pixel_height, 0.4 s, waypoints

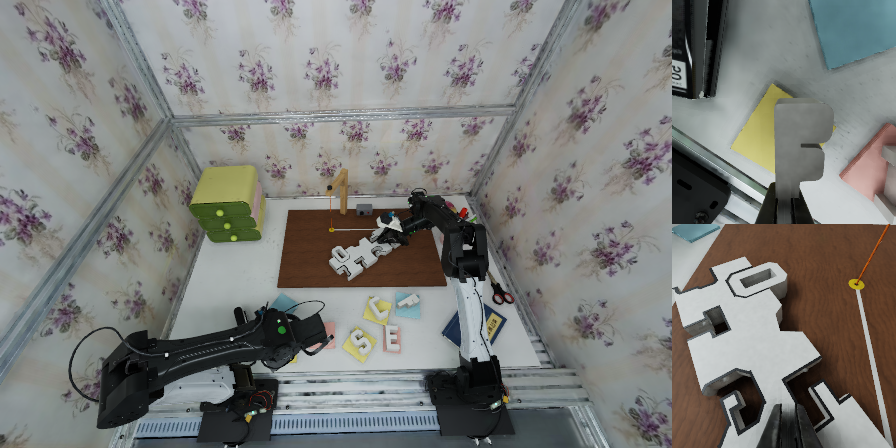R 150 812 601, -82 57 -8, -10 -1 99, 8. L -156 797 221, -15 96 23, 78 -3 63, 8. Camera 866, -1 77 64, 100 2 0

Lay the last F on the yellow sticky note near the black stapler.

R381241048499499497501 L283355048498499500495
